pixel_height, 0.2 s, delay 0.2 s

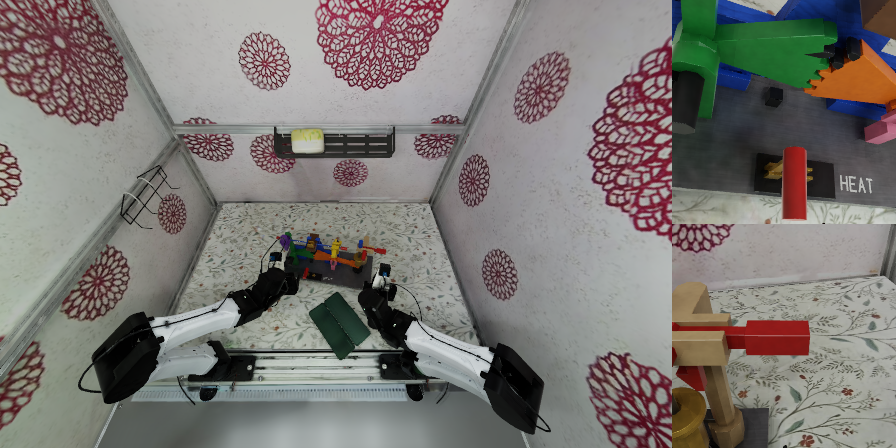R 149 715 380, 18 21 96, 98 2 -19, 0. L -154 772 394, 34 58 74, 92 -36 -14, 30. Camera 887, 0 77 64, 100 0 0

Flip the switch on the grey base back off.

R380272169500500499500 L292280143494506500499
